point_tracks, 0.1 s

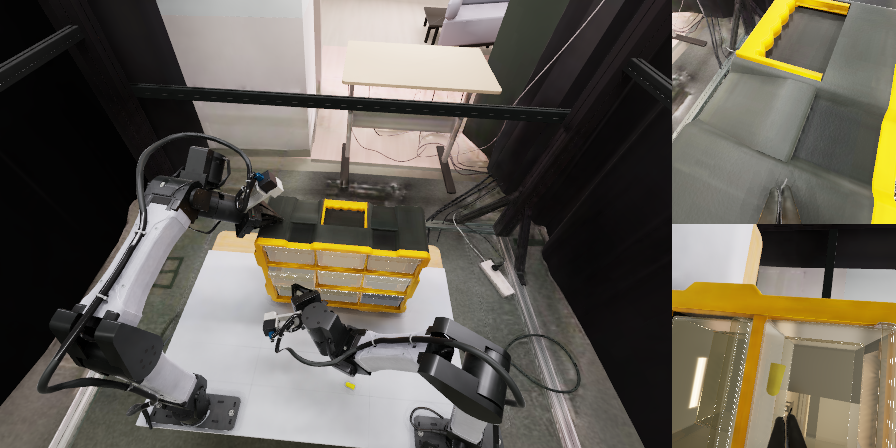R -104 167 780, -50 -49 71, -10 -78 -61, 0. L -136 -12 694, 77 18 62, 28 77 -58, 0. Camera 859, 2 -63 -77
0: (317.2, 321.9, 0.695)
1: (296.7, 290.8, 0.786)
2: (295.3, 285.8, 0.774)
10: (225.5, 207.5, 0.620)
11: (277.8, 222.0, 0.688)
12: (276.4, 215.5, 0.700)

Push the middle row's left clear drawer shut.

0: (316.8, 313.1, 0.696)
1: (295.6, 282.2, 0.785)
2: (294.5, 277.1, 0.772)
10: (226.5, 209.0, 0.627)
11: (277.6, 224.5, 0.696)
12: (276.1, 218.0, 0.708)
